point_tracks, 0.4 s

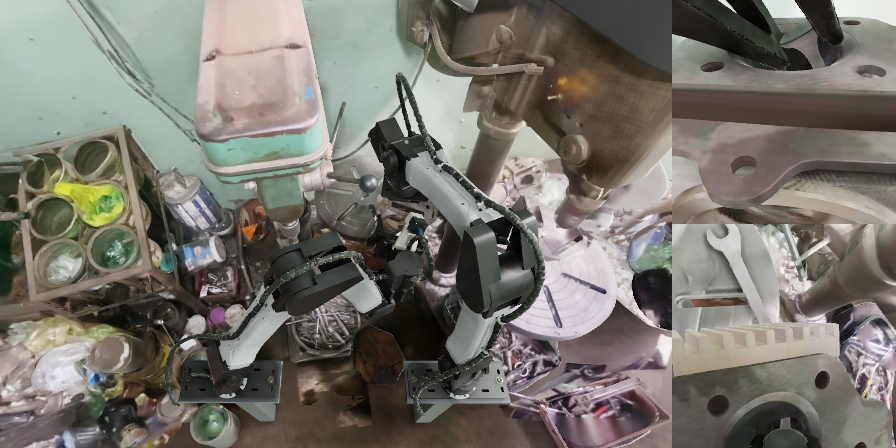R 173 -69 885, 30 16 94, 94 13 -32, 19. L 145 -1 926, 5 -80 60, 95 22 22, 88. Camera 817, -3 -56 -83
0: (404.4, 180.2, 0.772)
1: (402.7, 193.2, 0.891)
2: (419.5, 195.1, 0.879)
10: (398.6, 266.6, 0.854)
11: (416.3, 228.4, 0.938)
12: (375.4, 218.5, 0.914)

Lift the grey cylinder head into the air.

0: (405.4, 179.2, 0.768)
1: (406.7, 192.3, 0.884)
2: (415.5, 193.3, 0.878)
10: (398.6, 266.5, 0.854)
11: (408.7, 226.4, 0.933)
12: (383.3, 220.3, 0.918)
